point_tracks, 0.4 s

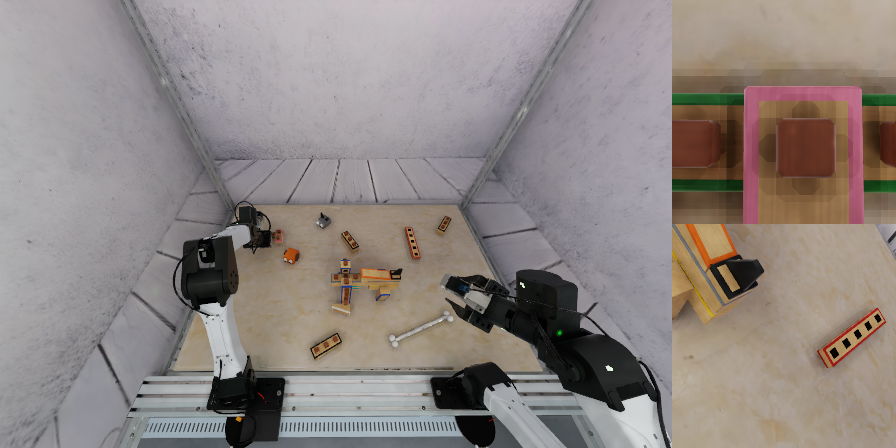R 296 164 541, -32 -11 94, 50 -86 7, 57. L -312 77 938, -4 21 98, 100 -6 5, 57. Camera 784, 0 -65 -76
0: (507.6, 315.0, 0.428)
1: (449.0, 304.5, 0.539)
2: (463.4, 276.8, 0.544)
10: (253.7, 237.9, 0.821)
11: (272.0, 241.4, 0.940)
12: (253.6, 242.6, 0.936)

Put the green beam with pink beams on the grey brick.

0: (507.6, 315.0, 0.428)
1: (448.9, 304.6, 0.539)
2: (463.5, 276.7, 0.544)
10: (254.8, 236.3, 0.825)
11: (273.3, 239.6, 0.944)
12: (254.9, 240.6, 0.941)
